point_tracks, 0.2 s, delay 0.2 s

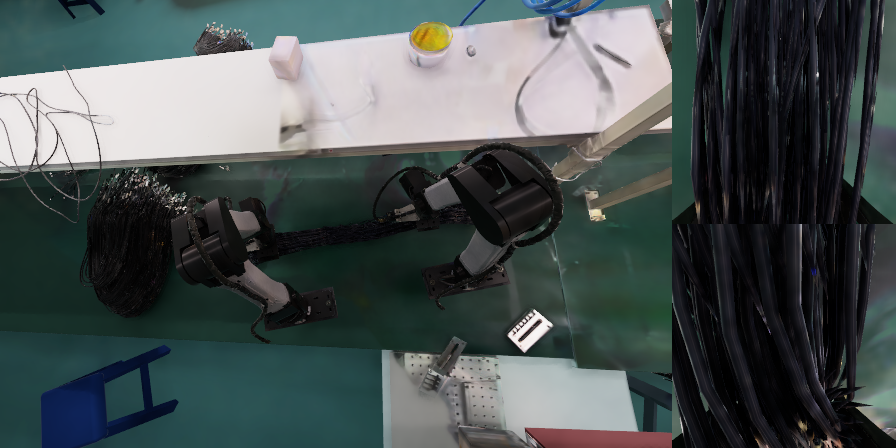R 285 -31 867, 26 11 96, -13 -98 14, 71. L -230 82 921, -12 34 93, -23 -92 31, 74. Camera 942, -14 -24 -96
0: (426.5, 208.5, 0.752)
1: (426.8, 228.4, 0.860)
2: (421.7, 200.9, 0.873)
10: (264.1, 237.5, 0.809)
11: (266.7, 235.0, 0.936)
12: (271.0, 261.1, 0.906)

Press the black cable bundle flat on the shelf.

0: (425.7, 206.0, 0.715)
1: (427.1, 219.9, 0.825)
2: (424.0, 204.0, 0.832)
10: (257.4, 233.6, 0.781)
11: (260.0, 234.8, 0.901)
12: (262.8, 250.4, 0.888)
